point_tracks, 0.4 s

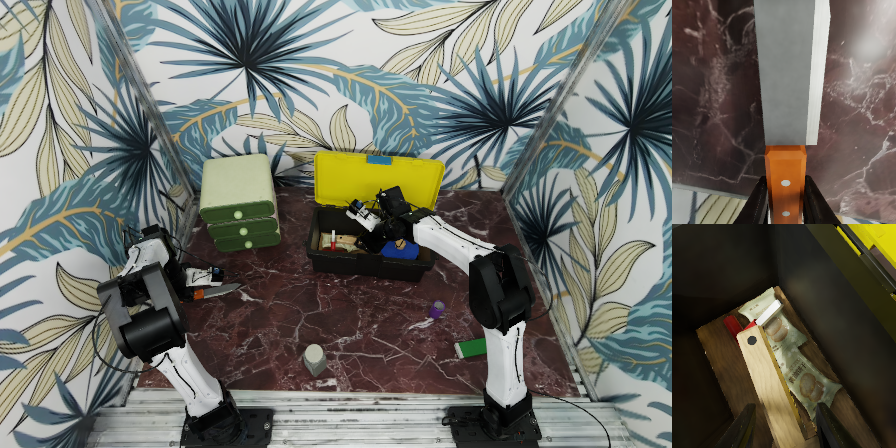R 79 44 980, -50 23 84, 59 -62 52, 43. L -411 199 923, -1 61 79, 26 77 -59, 21. Camera 904, 1 -61 -79
0: (388.3, 230.5, 0.880)
1: (356.8, 245.9, 0.964)
2: (368.3, 232.4, 0.996)
10: (172.0, 274.3, 0.828)
11: (188.4, 302.1, 0.911)
12: (188.5, 288.8, 0.935)

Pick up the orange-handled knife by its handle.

0: (388.4, 228.8, 0.862)
1: (356.0, 241.8, 0.950)
2: (369.0, 228.4, 0.980)
10: (171.9, 274.3, 0.828)
11: (188.4, 298.6, 0.917)
12: (188.4, 292.2, 0.929)
